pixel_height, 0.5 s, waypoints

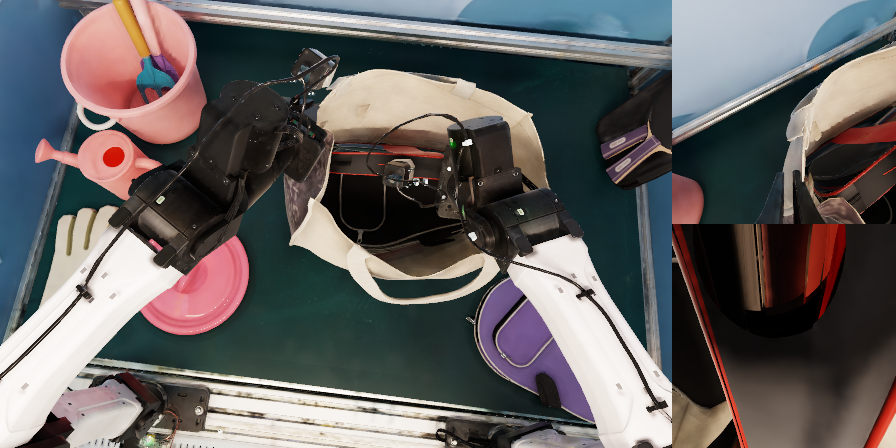R 191 629 251, 4 80 59, 10 -59 80, 45. L -30 504 282, 41 51 76, 81 17 -56, 8. Camera 803, 1 97 25, 100 -1 0

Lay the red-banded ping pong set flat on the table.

R452167175502501501455 L303113295498498504492
